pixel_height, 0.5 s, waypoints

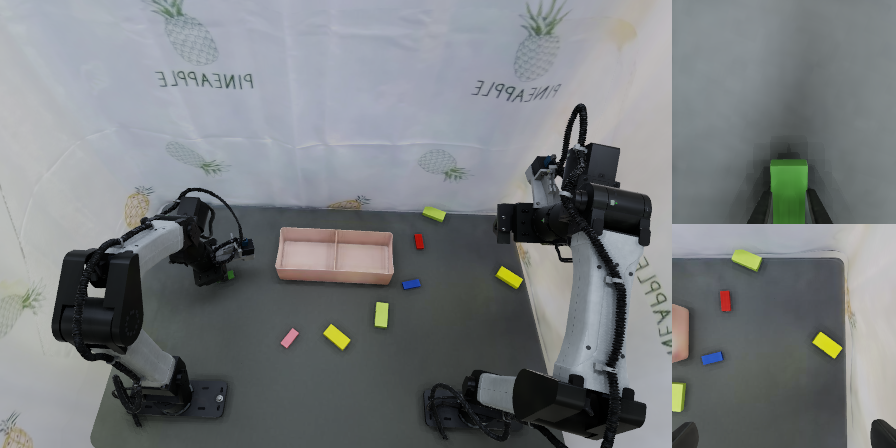R 355 626 379, 1 90 44, 100 0 -4, 94. L -264 905 408, 24 97 5, 32 -3 -95, 18. Camera 926, 1 85 52, 100 -2 0

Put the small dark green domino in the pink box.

L222270038502500500482
